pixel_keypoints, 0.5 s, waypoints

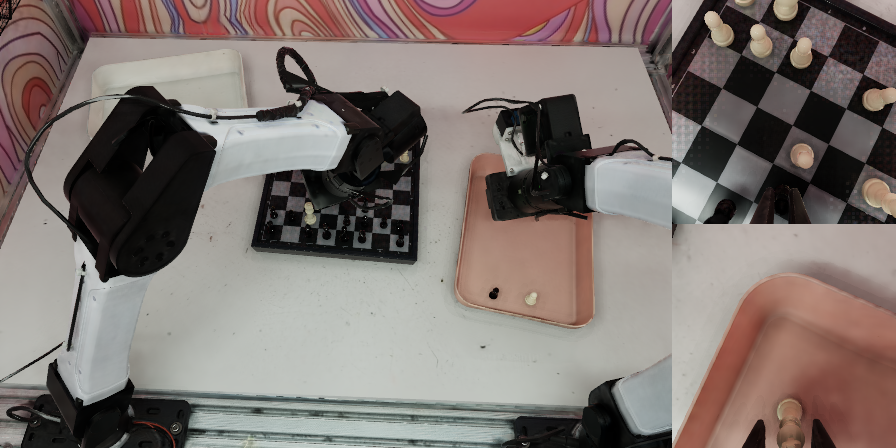R 253 -40 806, -8 4 100, 98 -16 8, 25. L -5 -61 819, -17 6 98, 93 -32 18, 7. Camera 708, -1 -53 -85

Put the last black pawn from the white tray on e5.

R701448507649466506681458506 L512423500503438499491444501
